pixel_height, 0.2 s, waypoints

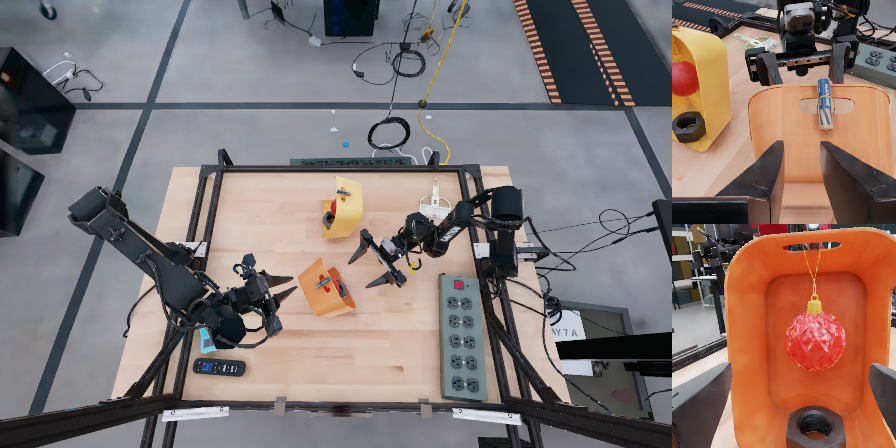R 55 798 213, -83 4 -56, -56 7 83, 76. L -114 698 160, 80 45 40, 45 1 -89, 19. Camera 924, -1 91 41, 100 1 0

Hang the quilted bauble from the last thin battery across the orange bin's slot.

R365272129501500500499 L286283230500500500499
